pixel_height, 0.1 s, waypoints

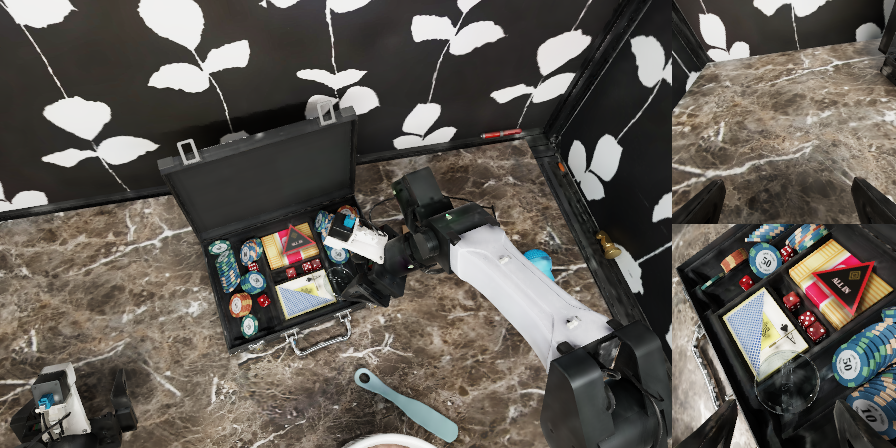R 31 705 285, -66 75 -1, 24 22 95, 72. L -360 689 110, -26 41 87, 96 15 22, 92. Camera 766, 0 88 48, 100 0 0

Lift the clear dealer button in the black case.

R353278061498500501499 L085385078
